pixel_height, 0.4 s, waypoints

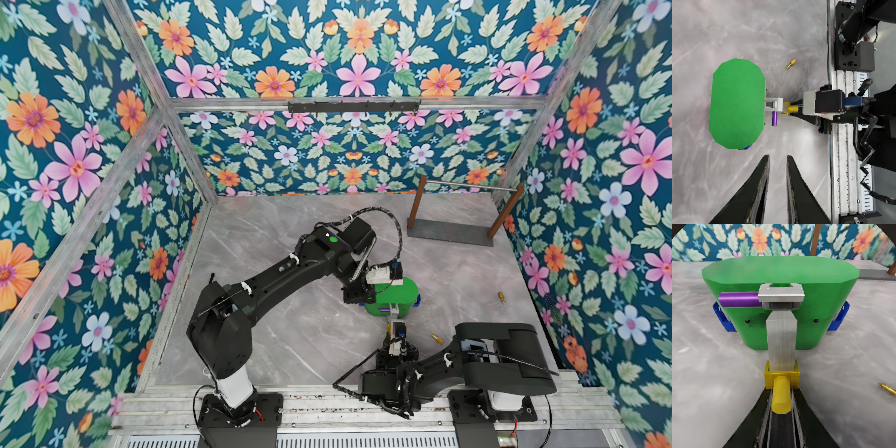R 151 861 289, 2 42 91, 100 1 -3, 20. L 85 712 334, 50 86 -12, -1 -13 -99, 18. Camera 888, -1 78 63, 100 1 0

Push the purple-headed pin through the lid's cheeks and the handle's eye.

R391333022514500500498 L372295182501498498499
